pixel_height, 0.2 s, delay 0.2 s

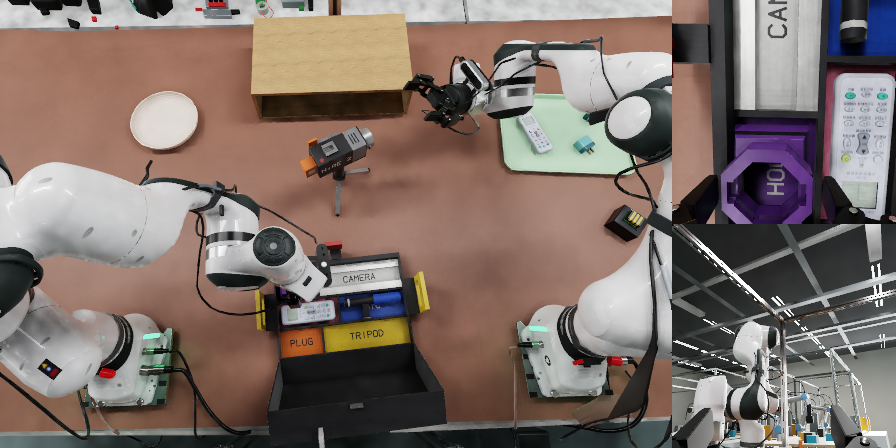R 181 779 570, -77 -50 -39, -45 0 89, 90. L -106 1003 194, 1 100 2, 13 2 -99, 83. Camera 1048, 0 94 33, 100 0 0

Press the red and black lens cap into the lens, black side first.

R416101269500500500499 L294279066500500500499
